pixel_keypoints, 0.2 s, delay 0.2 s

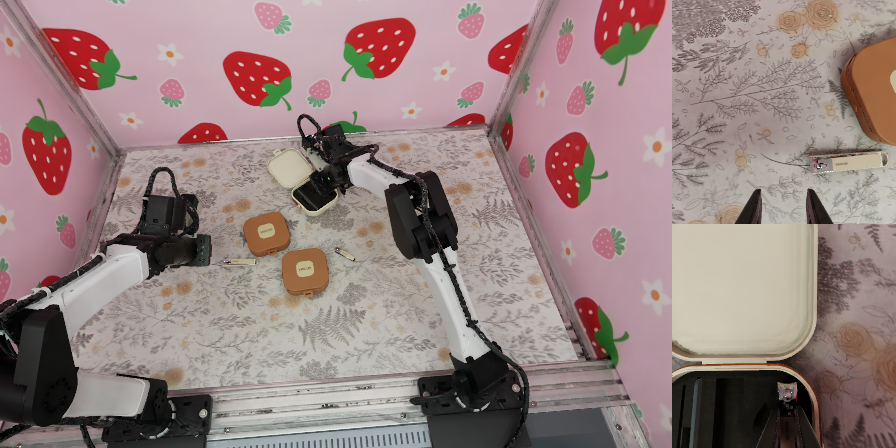R -42 -116 1067, -37 7 93, 76 -55 34, 11. L -307 57 883, 4 5 100, 100 2 -4, 28. Camera 849, -2 -56 -83

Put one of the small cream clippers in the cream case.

R506431488486446490493440488 L342539500377538500353537500
